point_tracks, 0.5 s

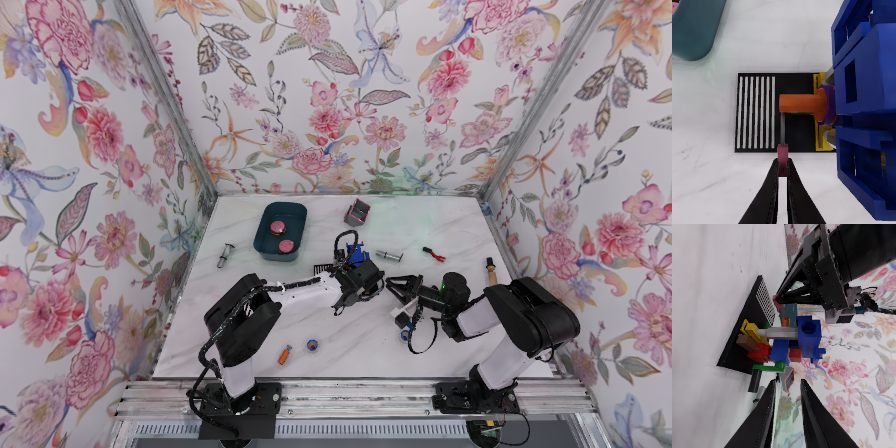R 164 180 865, -86 -25 44, -13 -74 -67, 25. L 13 199 883, -7 14 99, 99 -7 8, 9. Camera 882, 1 -63 -77
0: (430.8, 298.5, 0.812)
1: (390.6, 288.4, 0.880)
2: (390.6, 279.4, 0.850)
10: (344.1, 292.4, 0.764)
11: (344.9, 288.3, 0.884)
12: (335.4, 289.2, 0.881)

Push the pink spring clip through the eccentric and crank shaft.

0: (430.8, 298.5, 0.812)
1: (390.6, 288.4, 0.880)
2: (390.6, 279.3, 0.850)
10: (345.4, 291.4, 0.761)
11: (345.0, 288.4, 0.880)
12: (338.5, 288.9, 0.879)
